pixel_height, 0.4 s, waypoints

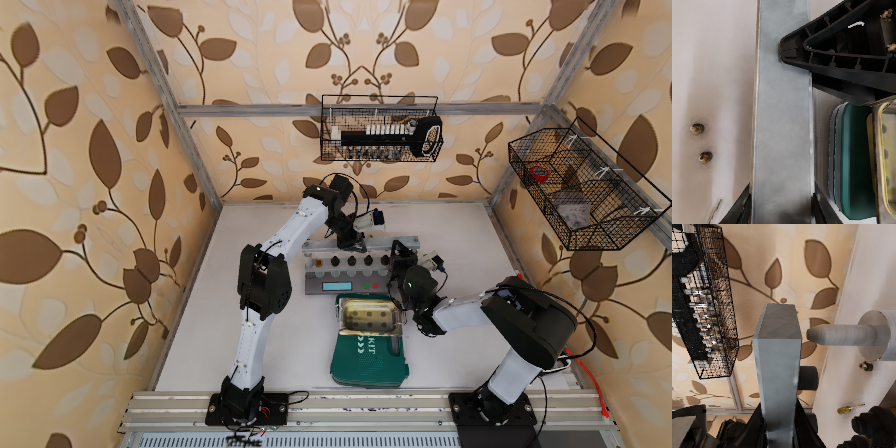R 168 692 530, -10 3 99, 2 100 -2, 17. L 70 697 537, 58 82 -1, 2 -3 -100, 38. Camera 879, -1 75 67, 100 1 0

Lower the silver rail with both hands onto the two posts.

R396251163501500501494 L363251158500501502462
